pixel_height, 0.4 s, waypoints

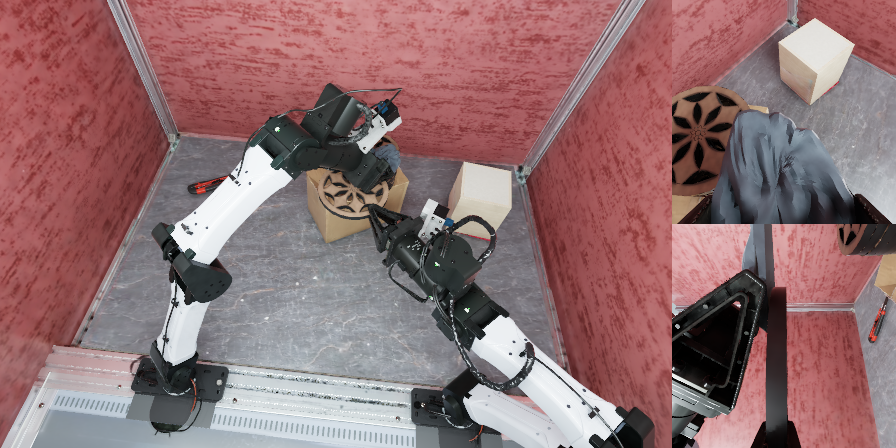R 87 569 417, -57 0 82, -1 100 0, 9. L 95 551 524, 64 63 43, 55 1 -83, 74. Camera 904, 2 83 56, 100 -3 0

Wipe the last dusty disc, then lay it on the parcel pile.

R373212336500499500491 L343188332494497507459
